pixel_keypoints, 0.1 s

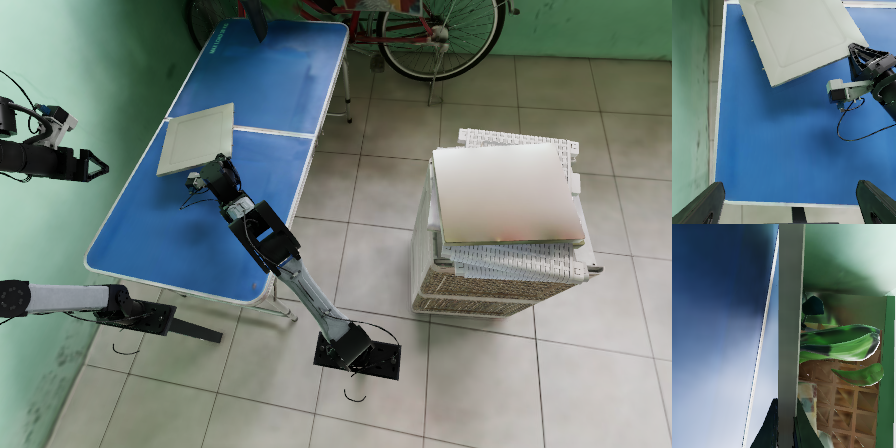R -359 -207 1007, -33 -74 59, -18 -56 -81, 10. L -572 -131 741, 18 -5 98, 98 11 -17, 92. Camera 864, -9 -43 -90

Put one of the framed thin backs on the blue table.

R384454520381418512379412520 L194404500273418500232412500
